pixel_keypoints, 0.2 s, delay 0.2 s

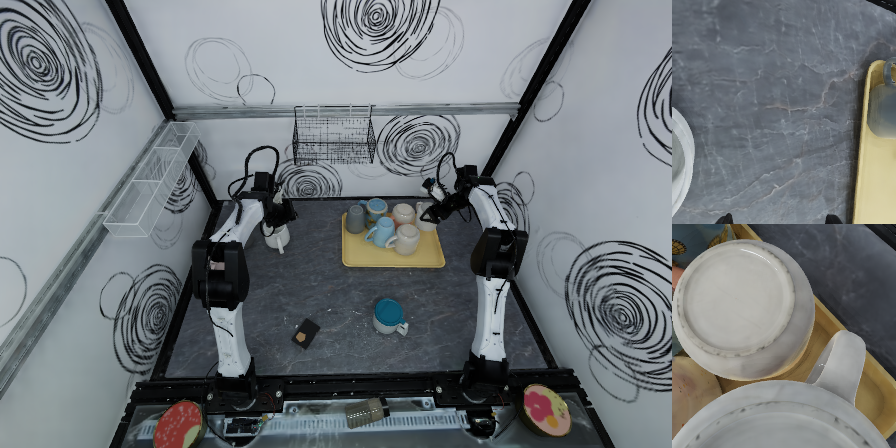R 347 -42 1032, -48 27 84, 66 -52 54, 82. L -158 -22 965, 35 15 92, 89 -36 -28, 40. Camera 875, 0 -65 -76

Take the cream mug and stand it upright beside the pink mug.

R618451436583470445592463429 L431488449464479437449493456
